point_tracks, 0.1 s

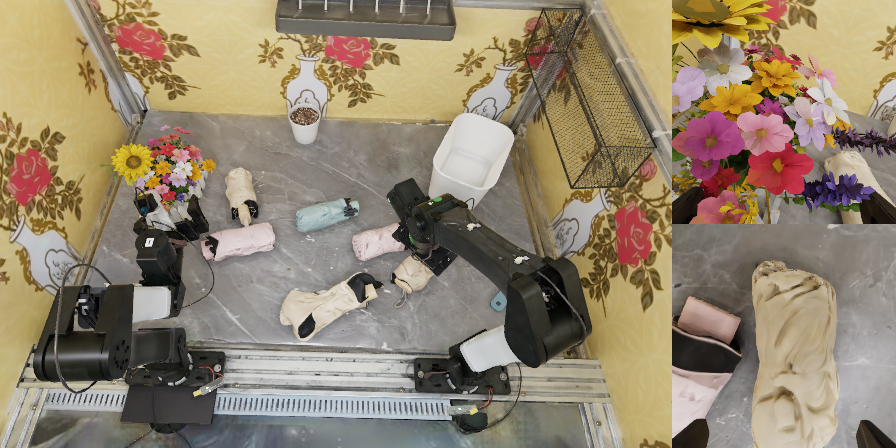R 201 60 941, 20 28 94, 70 64 -33, 85. L -364 -41 931, -15 -78 60, 97 -24 -6, 91. Camera 927, 3 -52 -85
0: (424.7, 237.5, 0.828)
1: (407.3, 235.7, 0.958)
2: (442.5, 265.9, 0.923)
10: (169.7, 249.4, 0.859)
11: (197.8, 199.7, 0.928)
12: (151.2, 211.6, 0.935)

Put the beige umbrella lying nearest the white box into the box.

0: (420.3, 242.6, 0.860)
1: (404.1, 238.6, 0.991)
2: (437.5, 268.4, 0.958)
